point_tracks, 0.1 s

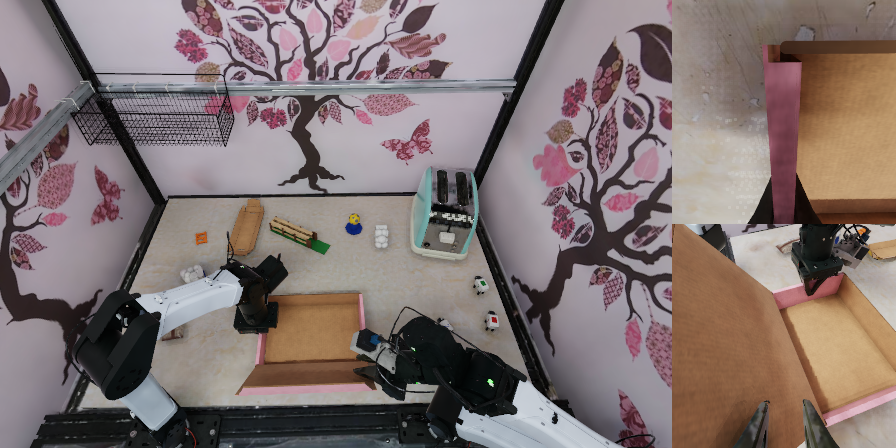R 53 286 673, -78 23 59, 28 -71 64, 26. L -191 276 868, 1 66 75, 100 -3 2, 9. Camera 879, 0 -65 -76
0: (416.5, 366.4, 0.603)
1: (359.5, 376.4, 0.658)
2: (364.6, 354.1, 0.688)
10: (254.1, 308.2, 0.778)
11: (268.4, 329.4, 0.869)
12: (257.4, 329.8, 0.868)

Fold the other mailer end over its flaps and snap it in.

0: (417.8, 358.6, 0.604)
1: (357.1, 376.2, 0.648)
2: (367.8, 335.2, 0.701)
10: (254.1, 308.2, 0.778)
11: (275.8, 329.1, 0.869)
12: (250.2, 329.9, 0.868)
